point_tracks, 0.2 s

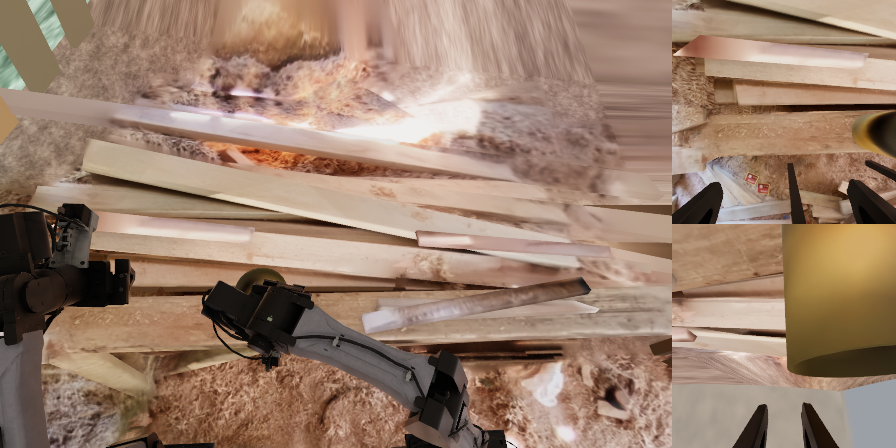R -92 124 804, 6 -20 98, -98 -18 3, 26. L -383 84 688, -6 -1 100, 100 1 6, 92. Camera 979, 6 -48 -88
0: (274.9, 315.1, 0.687)
1: (299.7, 291.7, 0.803)
2: (275.8, 287.1, 0.805)
10: (55.9, 287.7, 0.568)
11: (135.7, 276.0, 0.691)
12: (64.8, 275.9, 0.685)

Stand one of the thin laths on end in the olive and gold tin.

0: (295.5, 302.2, 0.682)
1: (320.2, 285.6, 0.798)
2: (296.8, 279.0, 0.801)
10: (55.9, 287.7, 0.568)
11: (135.7, 275.9, 0.691)
12: (64.7, 275.8, 0.685)
